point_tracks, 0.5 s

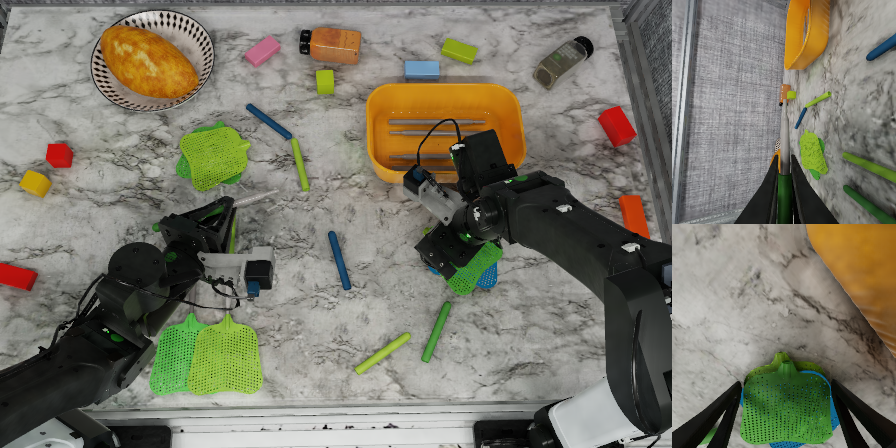R 169 21 883, -19 20 96, 68 -68 27, 91. L -147 -21 772, 45 -70 56, 4 64 77, 12. Camera 850, 2 -36 -93
0: (479.4, 221.8, 0.768)
1: (423.0, 263.0, 0.868)
2: (468.0, 213.2, 0.898)
10: (172.8, 275.5, 0.705)
11: (228.9, 216.0, 0.784)
12: (224.3, 200.4, 0.760)

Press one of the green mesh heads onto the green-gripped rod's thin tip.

0: (479.4, 221.8, 0.768)
1: (431.9, 253.2, 0.874)
2: (459.7, 222.5, 0.892)
10: (172.8, 275.5, 0.705)
11: (228.0, 213.2, 0.780)
12: (225.2, 203.4, 0.764)
